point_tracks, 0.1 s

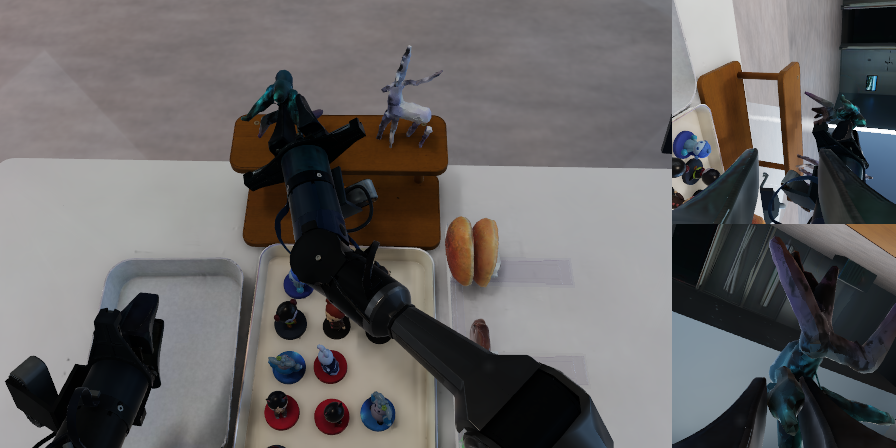R -51 -136 812, -19 -82 54, -87 39 30, 16. L -194 95 684, 13 -63 76, 3 -77 -64, 30. Camera 866, -4 -53 -85
0: (311.0, 190.5, 0.747)
1: (307.0, 105.5, 0.806)
2: (282.0, 118.6, 0.817)
10: (99.8, 416.7, 0.592)
11: (143.1, 299.8, 0.668)
12: (150.5, 333.1, 0.700)

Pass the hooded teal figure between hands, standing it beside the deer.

0: (319.4, 196.6, 0.763)
1: (309.5, 115.2, 0.823)
2: (295.7, 122.3, 0.829)
10: (99.9, 416.7, 0.592)
11: (143.2, 299.8, 0.668)
12: (150.5, 333.1, 0.700)
